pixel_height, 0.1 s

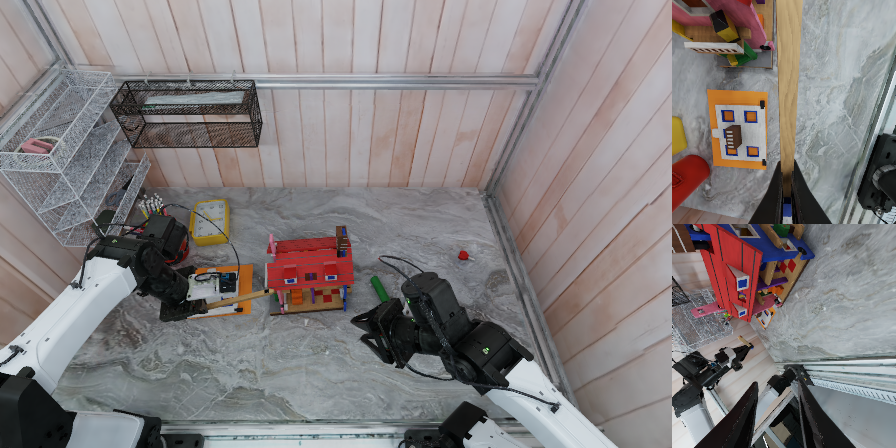R 50 653 286, -67 65 36, 41 73 -55, 38. L -284 716 361, 24 96 10, 15 7 -99, 9. Camera 877, 0 77 64, 100 0 0

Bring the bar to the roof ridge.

R359320246526508505499 L212308194513507493491
